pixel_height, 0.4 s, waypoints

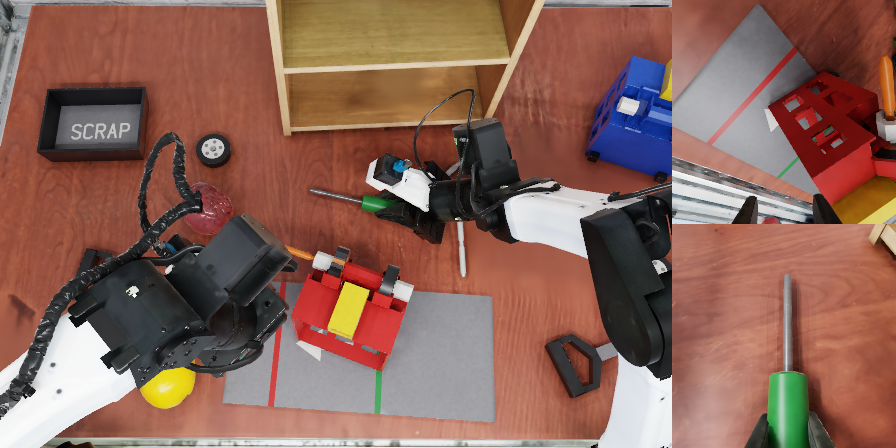R 75 841 367, -75 63 20, 24 -2 97, 22. L -79 695 160, 26 95 19, 69 -32 65, 33. Camera 855, 0 93 37, 100 0 0

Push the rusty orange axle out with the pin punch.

R386209011498500499478 L274274173487481469499
